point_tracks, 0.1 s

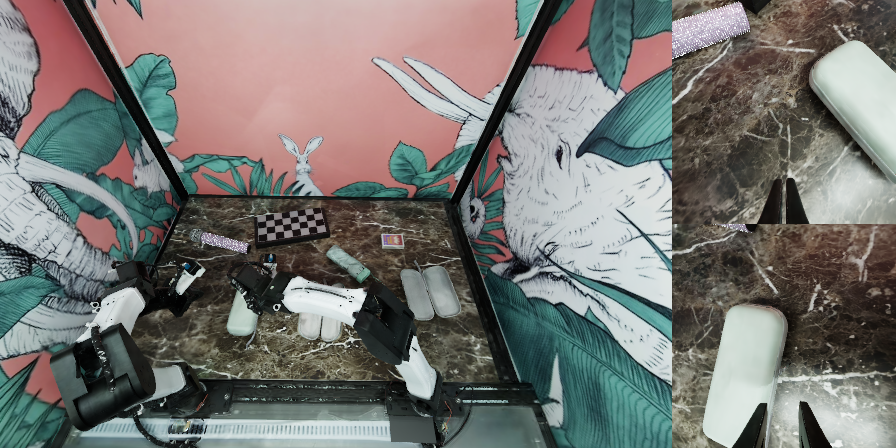R -209 210 843, -31 20 93, 95 8 30, 22. L -414 210 860, 38 12 92, 77 50 -39, 3. Camera 889, 1 -63 -77
0: (269.2, 296.9, 0.731)
1: (257.8, 295.3, 0.836)
2: (272.5, 295.4, 0.849)
10: (160.8, 298.7, 0.750)
11: (200.7, 296.0, 0.856)
12: (196.2, 291.5, 0.865)

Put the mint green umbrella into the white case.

0: (281.0, 284.9, 0.729)
1: (265.3, 287.7, 0.828)
2: (282.8, 286.3, 0.846)
10: (160.8, 298.6, 0.750)
11: (200.7, 296.0, 0.856)
12: (196.2, 291.4, 0.865)
